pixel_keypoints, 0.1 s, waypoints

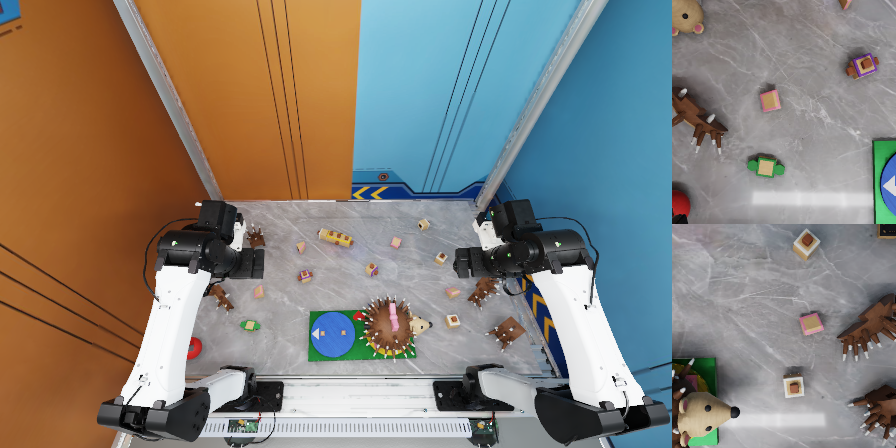R 346 105 679, 2 27 96, 100 -2 -2, 96. L -233 109 681, 0 28 96, 100 0 0, 96. Camera 884, -1 -65 -76

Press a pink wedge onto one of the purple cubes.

R667558492616570492663569493 L388557493430570492383570493
